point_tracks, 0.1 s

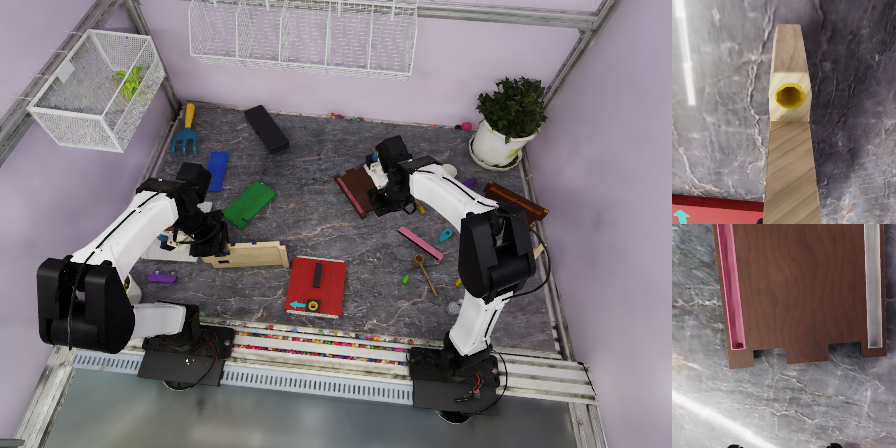R 120 -49 957, -15 22 96, 91 -35 22, 34. L -264 58 871, 24 47 85, -7 -87 49, 12. Camera 888, 2 -50 -87
0: (395.8, 191.3, 0.841)
1: (372.4, 208.9, 0.951)
2: (390.7, 201.9, 0.963)
10: (197.0, 225.0, 0.769)
11: (226.0, 242.4, 0.878)
12: (224.9, 254.5, 0.863)

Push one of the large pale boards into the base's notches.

0: (395.5, 190.9, 0.843)
1: (372.4, 208.1, 0.952)
2: (389.3, 201.7, 0.964)
10: (196.4, 224.4, 0.767)
11: (225.3, 244.1, 0.874)
12: (224.5, 251.7, 0.864)
